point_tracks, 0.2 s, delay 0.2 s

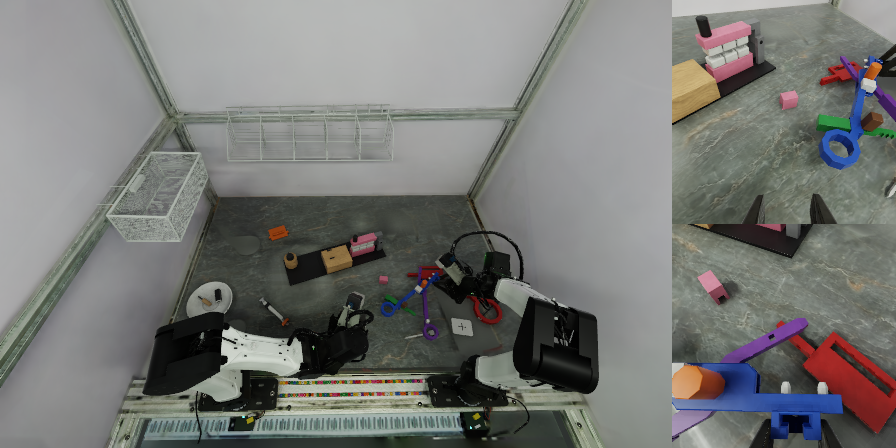R 338 188 887, -53 7 85, 69 -54 47, 26. L 65 251 762, 44 -32 84, 89 29 -35, 28. Camera 871, 1 -64 -77
0: (474.9, 286.3, 0.786)
1: (436.0, 286.2, 0.877)
2: (443.2, 277.1, 0.898)
10: (341.1, 343.0, 0.661)
11: (367.0, 316.9, 0.754)
12: (351.2, 310.0, 0.770)

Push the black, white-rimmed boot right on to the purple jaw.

0: (474.9, 286.3, 0.786)
1: (436.9, 285.0, 0.879)
2: (442.3, 278.3, 0.896)
10: (320.4, 337.7, 0.668)
11: (345.2, 315.3, 0.770)
12: (330.1, 310.0, 0.784)
